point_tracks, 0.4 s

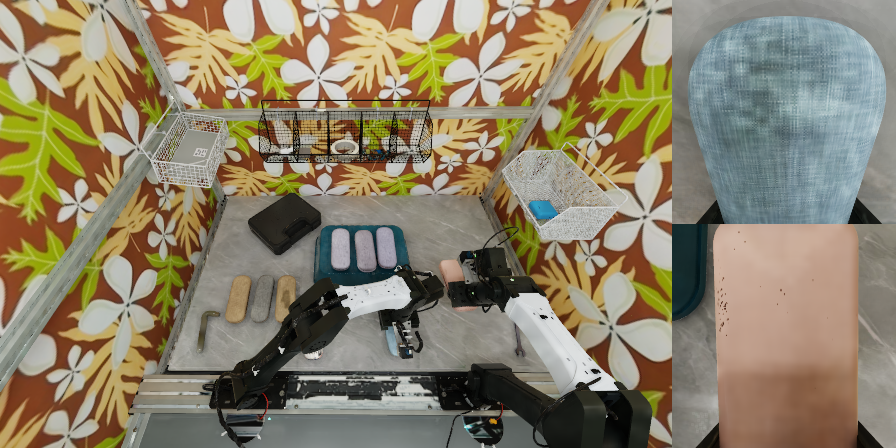R 367 207 807, -2 29 96, 100 -5 3, 67. L 177 305 836, 0 63 78, -100 6 -4, 60. Camera 864, -1 -64 -77
0: (482.5, 292.6, 0.692)
1: (446.4, 295.3, 0.806)
2: (475.5, 293.7, 0.808)
10: (401.3, 308.9, 0.743)
11: (381.1, 325.2, 0.834)
12: (407.1, 323.2, 0.838)

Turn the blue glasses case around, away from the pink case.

0: (482.5, 292.5, 0.692)
1: (449.0, 295.1, 0.806)
2: (472.9, 293.8, 0.808)
10: (401.3, 310.5, 0.744)
11: (382.8, 326.6, 0.835)
12: (405.4, 325.2, 0.838)
